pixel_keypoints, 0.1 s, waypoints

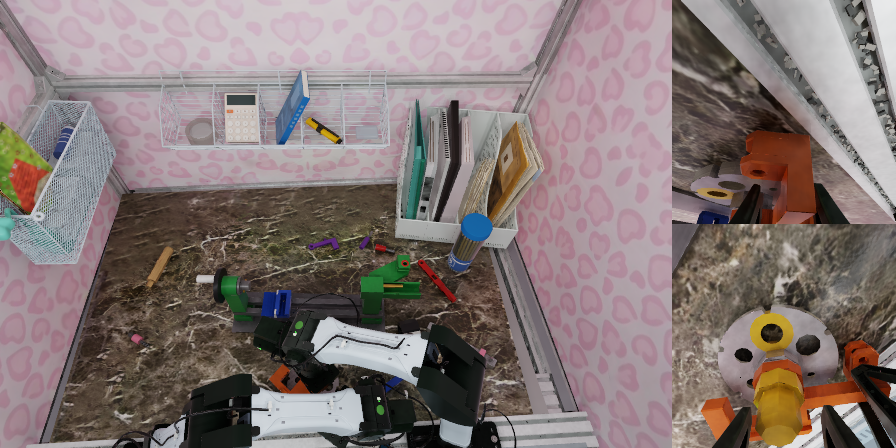R -46 331 859, 2 58 81, 64 62 -46, 48. L -9 414 859, -28 36 89, -54 71 -46, 33. Camera 979, 0 -57 -82

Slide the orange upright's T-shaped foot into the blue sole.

R472701498465706499487745499 L511791497484799498501765500
